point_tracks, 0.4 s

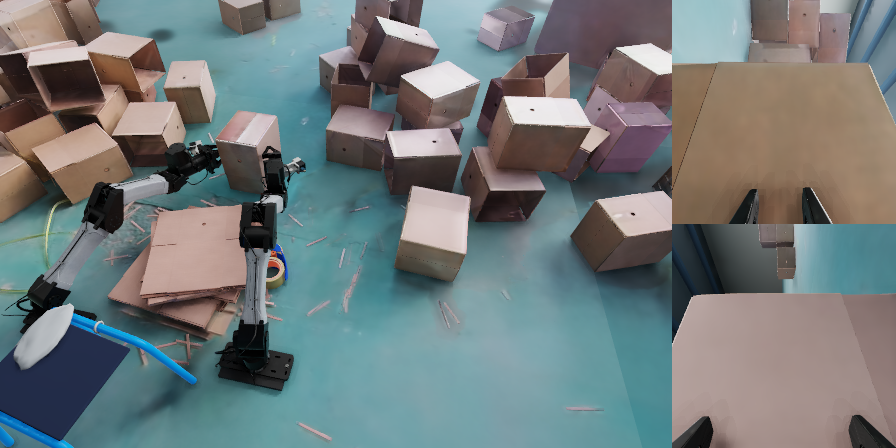R -244 -247 1438, -26 -71 65, -2 68 74, 84. L -423 -282 1468, 72 -51 48, 2 -67 -74, 29. Camera 1079, 1 -65 -76
0: (275.7, 178.3, 1.360)
1: (269.2, 146.4, 1.400)
2: (272.2, 168.7, 1.476)
10: (196.9, 163.6, 1.411)
11: (223.7, 144.8, 1.450)
12: (226.2, 155.2, 1.486)

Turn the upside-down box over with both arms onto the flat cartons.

0: (268.4, 164.7, 1.299)
1: (254.1, 133.2, 1.331)
2: (258.4, 157.0, 1.408)
10: (189.4, 151.8, 1.345)
11: (220.9, 135.9, 1.371)
12: (223.6, 147.0, 1.407)
